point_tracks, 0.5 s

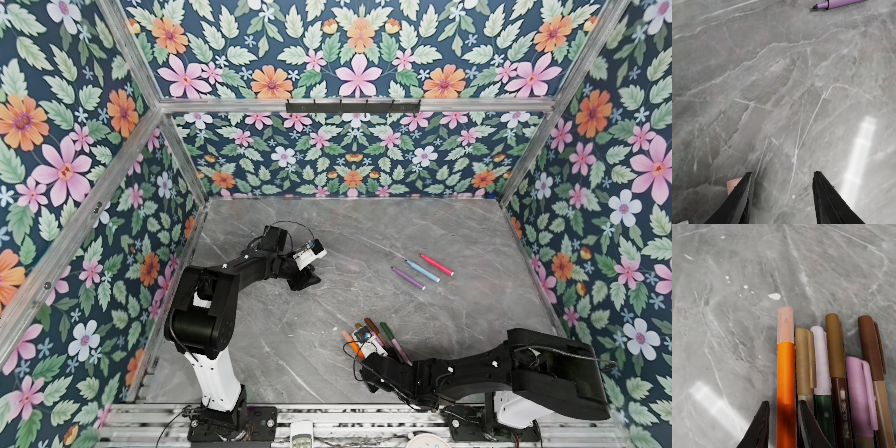R 75 354 845, -43 3 90, 80 -46 39, 24. L -67 153 959, 65 27 71, 44 63 -64, 41. Camera 903, -1 -64 -77
0: (390.8, 375.1, 0.737)
1: (358.0, 362.4, 0.836)
2: (370.6, 352.0, 0.854)
10: (283.3, 268.1, 0.874)
11: (317.9, 282.5, 0.939)
12: (310.0, 267.5, 0.978)

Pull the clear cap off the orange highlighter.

0: (390.7, 377.3, 0.743)
1: (358.7, 364.6, 0.843)
2: (370.8, 354.3, 0.860)
10: (283.2, 268.1, 0.874)
11: (317.9, 282.5, 0.939)
12: (309.9, 267.5, 0.979)
